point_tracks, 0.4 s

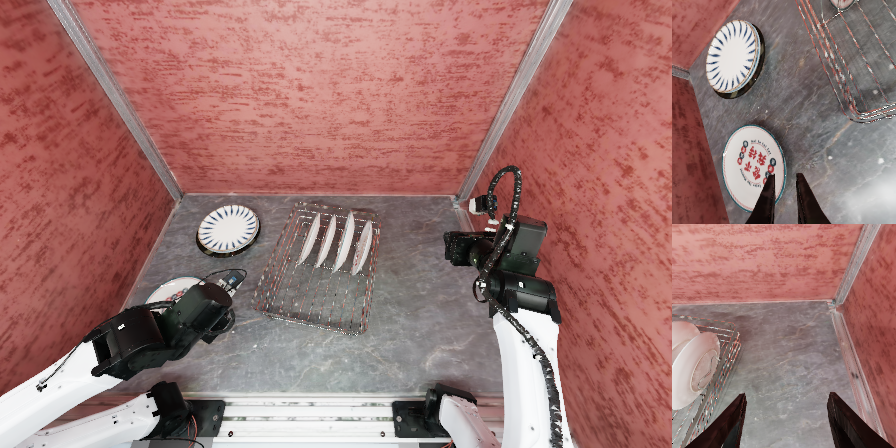R 290 29 631, 1 -32 95, 100 1 0, 59. L -279 181 628, -9 -6 99, 75 66 11, 17. Camera 799, 1 -63 -77
0: (487.9, 259.3, 0.518)
1: (443.9, 236.2, 0.631)
2: (477.9, 236.7, 0.631)
10: (192.4, 324.5, 0.509)
11: (221.5, 307.2, 0.630)
12: (208.8, 297.2, 0.626)

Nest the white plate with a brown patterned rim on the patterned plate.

0: (487.9, 259.2, 0.518)
1: (443.7, 236.2, 0.631)
2: (478.1, 236.7, 0.631)
10: (250.3, 290.8, 0.547)
11: (287.3, 283.9, 0.655)
12: (276.3, 274.9, 0.665)
